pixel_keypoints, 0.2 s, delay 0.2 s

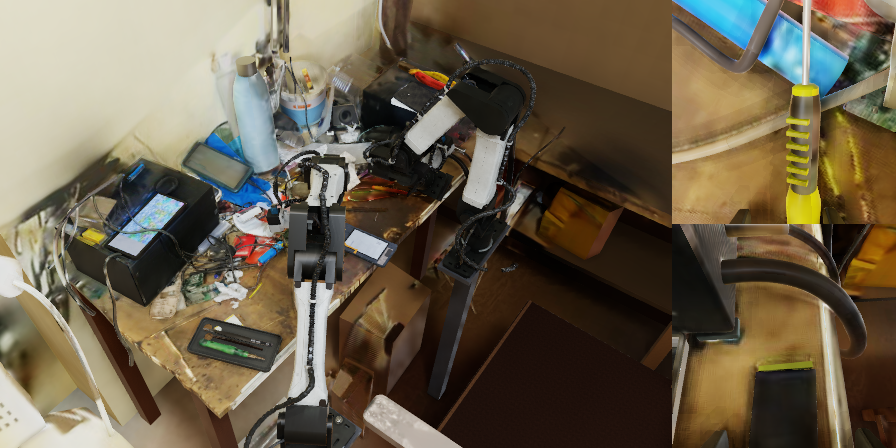R 256 -107 1486, 51 4 86, 75 46 -47, 63. L -60 60 1337, -26 68 69, 11 -69 72, 35. Camera 1040, 0 -68 -74

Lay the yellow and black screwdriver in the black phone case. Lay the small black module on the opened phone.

R580432505586428503611447507 L486486501475525501472549506
